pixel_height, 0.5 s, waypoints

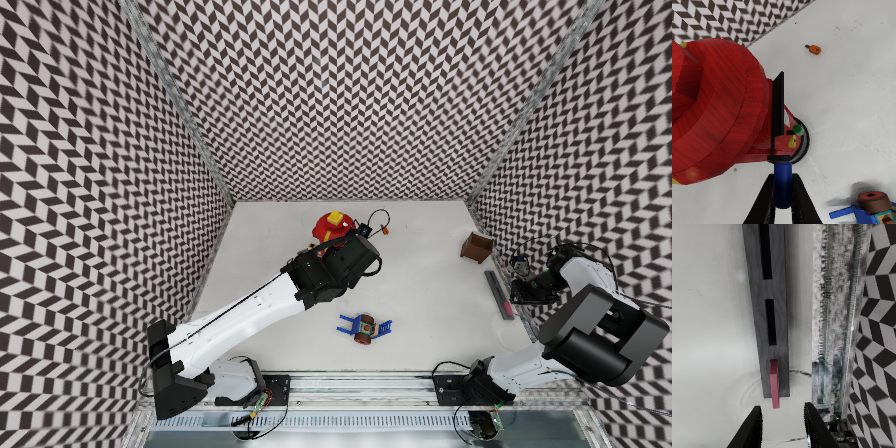R 572 723 269, 4 100 3, 100 -4 -2, 31. L 23 541 322, 17 69 70, 85 26 -46, 12. Camera 797, -1 78 63, 100 1 0

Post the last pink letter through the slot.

R516303065498500503501 L346257257500500500495
